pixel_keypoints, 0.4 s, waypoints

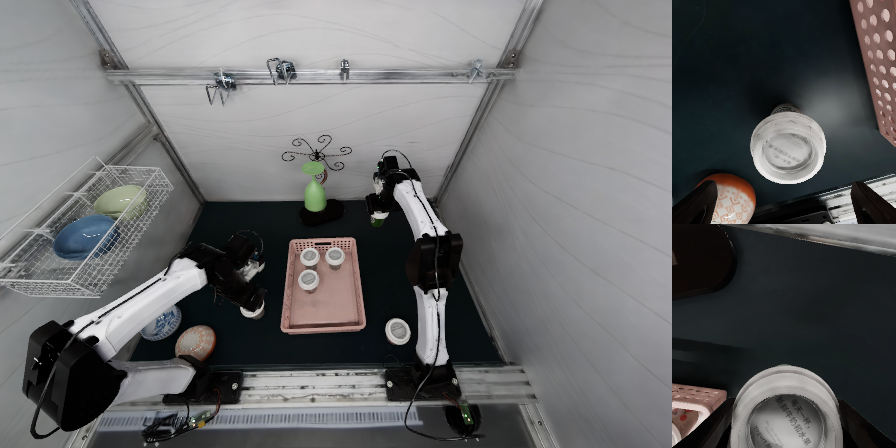R 162 -53 853, -6 29 95, 99 -12 10, 71. L -275 228 689, 2 61 79, 92 31 -25, 93. Camera 794, 0 -65 -76

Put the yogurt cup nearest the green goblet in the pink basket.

R533494409515511423537508420 L403598564432630555401608557
